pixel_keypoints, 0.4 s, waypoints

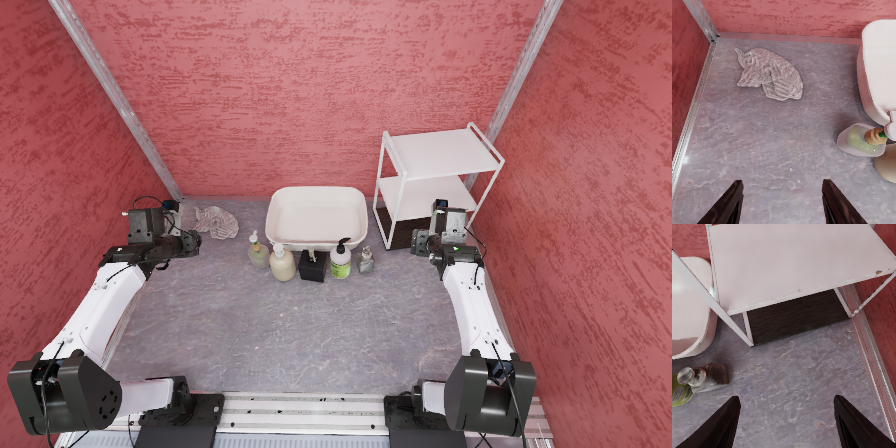R 261 44 826, 9 -11 99, 99 8 -9, 70. L -416 46 831, -4 -10 99, 100 -6 3, 56. Camera 898, 0 -64 -77

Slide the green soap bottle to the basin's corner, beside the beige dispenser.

R605539492578526492607530494 L330536500365523500341526500
